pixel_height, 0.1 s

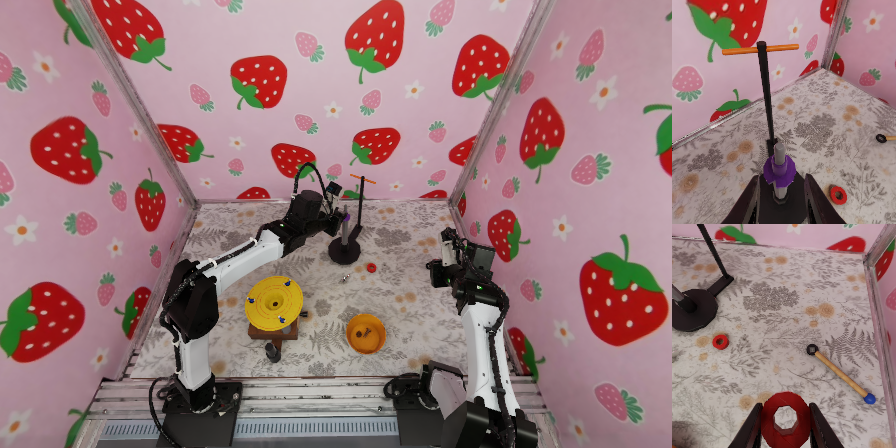R 287 689 420, -7 67 74, 99 -1 10, 34. L 7 645 582, 57 43 70, 78 -1 -63, 33. Camera 898, -1 77 64, 100 1 0

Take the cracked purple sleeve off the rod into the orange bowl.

R437265208501499501494 L339212255501499500499
